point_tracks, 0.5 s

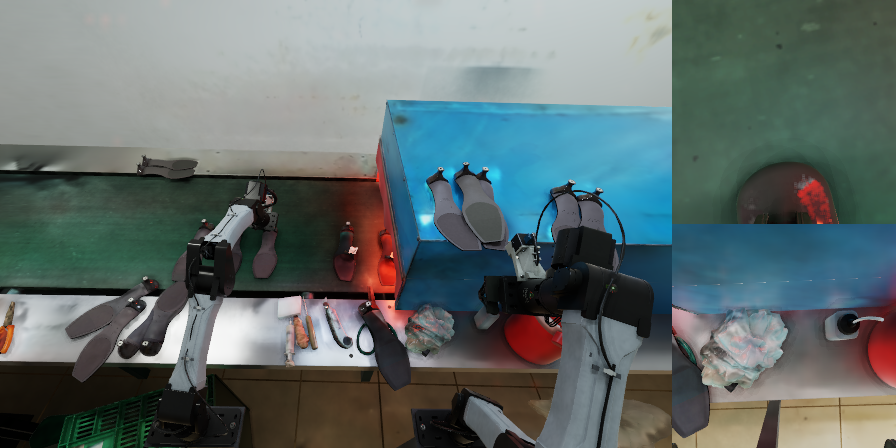R 346 148 606, -1 24 97, 100 5 0, 92. L -250 3 1109, 7 21 98, 98 16 -10, 13. Camera 856, 2 -67 -75
0: (546.2, 296.0, 0.490)
1: (478.0, 294.9, 0.606)
2: (532.9, 297.5, 0.606)
10: (258.8, 217.3, 0.991)
11: (273.4, 225.5, 1.107)
12: (264.8, 224.0, 1.110)

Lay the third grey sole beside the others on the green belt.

0: (546.3, 295.9, 0.489)
1: (478.0, 294.8, 0.606)
2: (533.0, 297.4, 0.606)
10: (258.8, 217.9, 0.993)
11: (271.4, 226.0, 1.109)
12: (266.3, 225.1, 1.111)
